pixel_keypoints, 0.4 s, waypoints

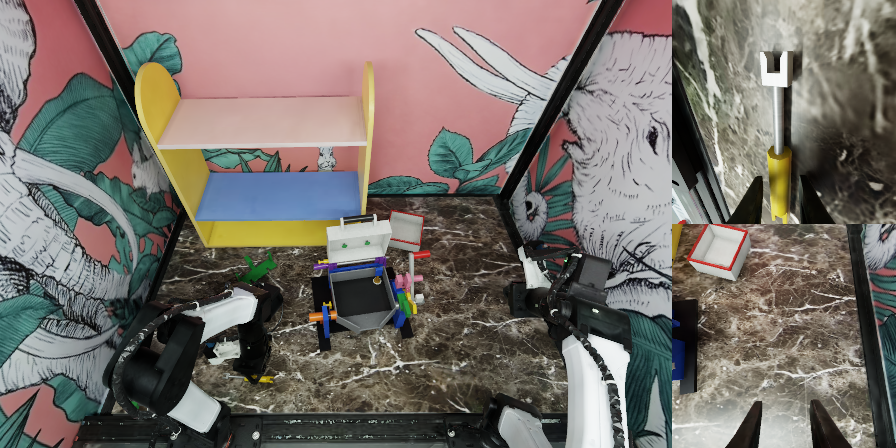R 392 148 730, 0 0 100, 100 -1 0, 32. L -195 367 813, -5 87 48, 8 -48 88, 24. Camera 878, 0 -64 -77

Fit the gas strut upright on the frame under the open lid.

R713621500664601500691601500 L411685476420714493417736506
